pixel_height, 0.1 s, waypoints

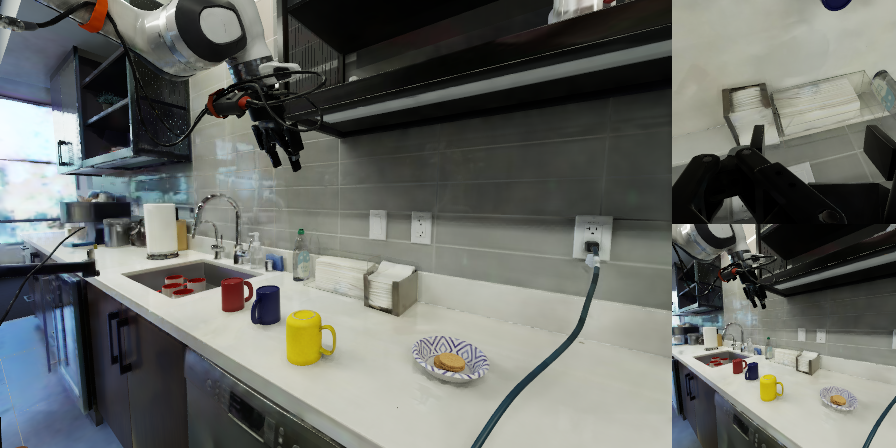R -115 -73 642, 22 87 45, -70 -17 69, 76. Camera 359, 0 9 100, 100 0 0

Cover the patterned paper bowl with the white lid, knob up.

R289130520508499487501
